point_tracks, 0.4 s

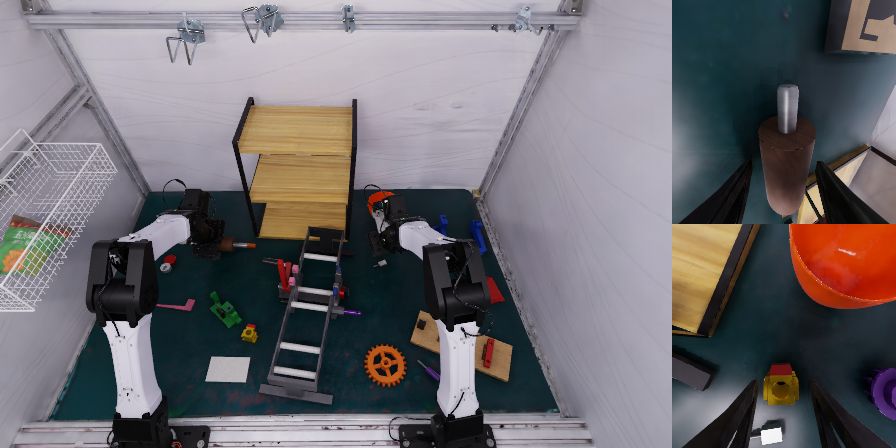R 138 61 1066, -14 19 97, 96 -21 18, 56. L -356 59 1064, 3 26 96, 8 -96 26, 66. Camera 873, 0 -66 -75
0: (393.2, 238.0, 0.950)
1: (369.6, 246.9, 1.060)
2: (393.3, 241.4, 1.073)
10: (202.4, 234.3, 0.948)
11: (220.5, 229.8, 1.075)
12: (215.9, 257.5, 1.053)

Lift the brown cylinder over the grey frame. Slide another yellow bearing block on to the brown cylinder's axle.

0: (392.2, 239.0, 0.953)
1: (368.7, 248.1, 1.062)
2: (392.2, 242.4, 1.076)
10: (202.6, 234.2, 0.949)
11: (220.7, 229.2, 1.076)
12: (216.2, 257.2, 1.054)
